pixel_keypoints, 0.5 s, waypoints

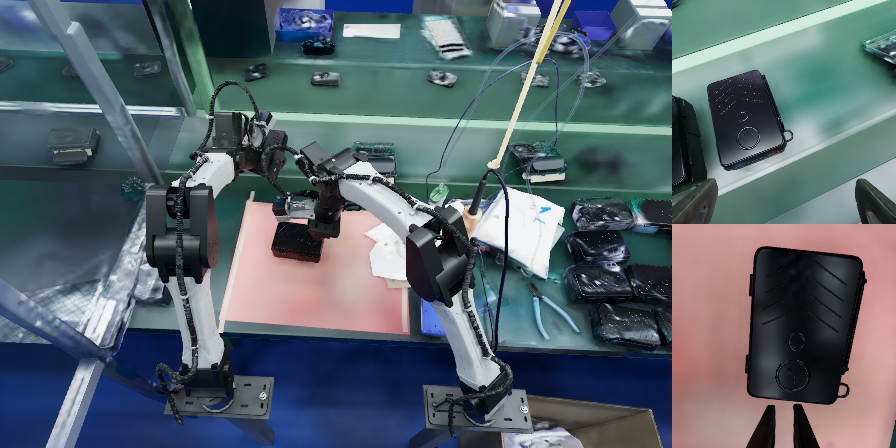R -43 23 949, -26 53 81, 5 -83 56, 12. L -177 -177 1050, 31 -21 93, 89 39 -21, 93. Camera 891, 1 -56 -83

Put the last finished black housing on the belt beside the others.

R518492447503543454503529451 L398414475449441453421399479
